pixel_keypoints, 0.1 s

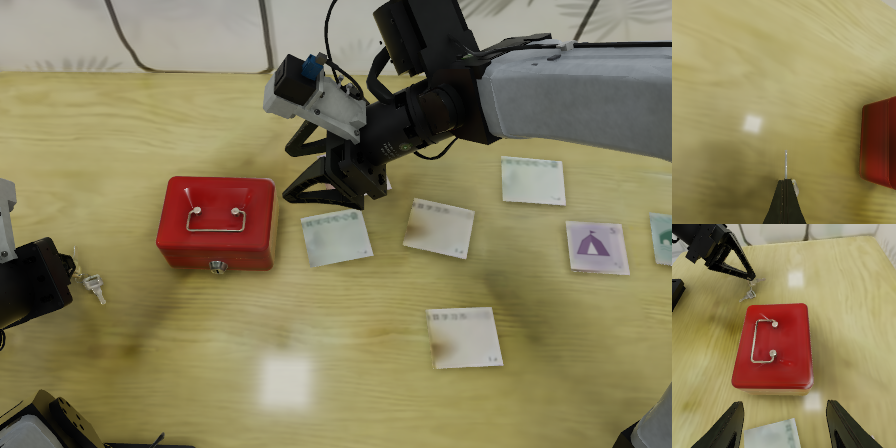R -41 -55 599, -83 30 47, 1 -84 55, 59. L -291 45 623, 16 -20 97, 92 -32 -22, 1. Camera 604, -1 -48 -88

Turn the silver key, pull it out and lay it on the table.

R560328453449448443448345445 L146631530239556515228562517
